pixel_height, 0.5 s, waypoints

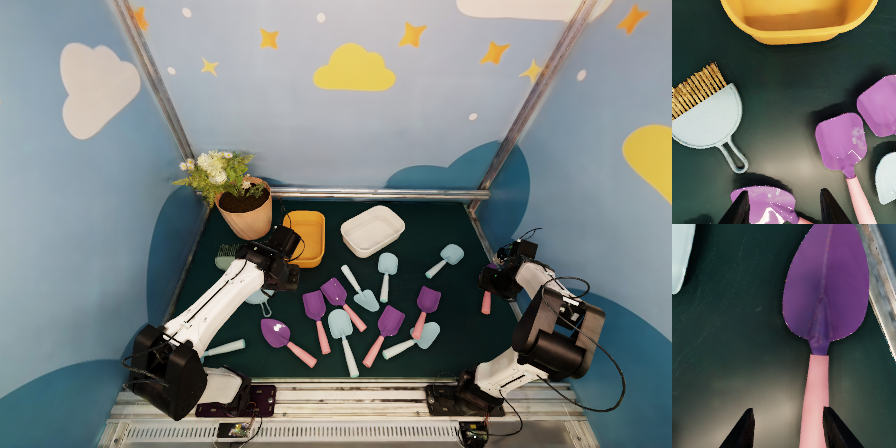R 530 805 431, 9 94 32, 92 5 -39, 45. L -127 721 392, 4 95 32, 100 -3 -5, 44. Camera 872, 2 76 65, 100 -3 0

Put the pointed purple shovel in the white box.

R491291062483505503499 L288286153483503497499
